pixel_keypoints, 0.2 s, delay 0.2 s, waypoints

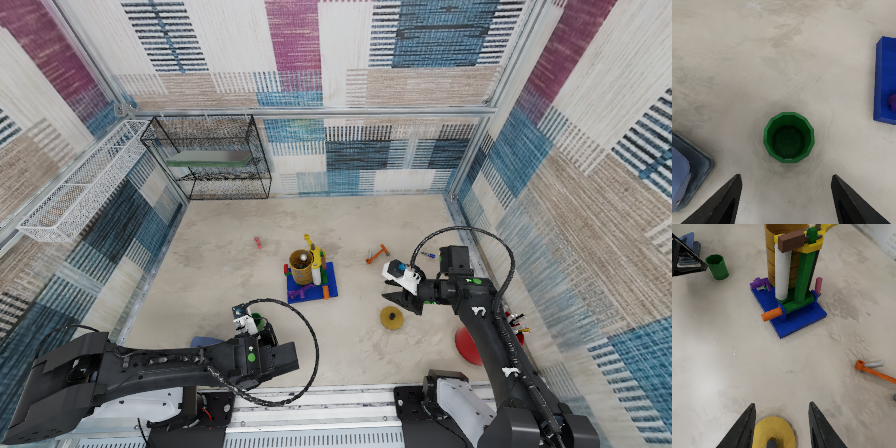R 136 173 670, -75 13 65, 35 -75 56, 37. L -225 301 701, -27 -5 96, 92 -31 24, 65. Camera 794, -1 -62 -78

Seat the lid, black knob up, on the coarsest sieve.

R598612546562636563565611556 L417697497436652499403671497
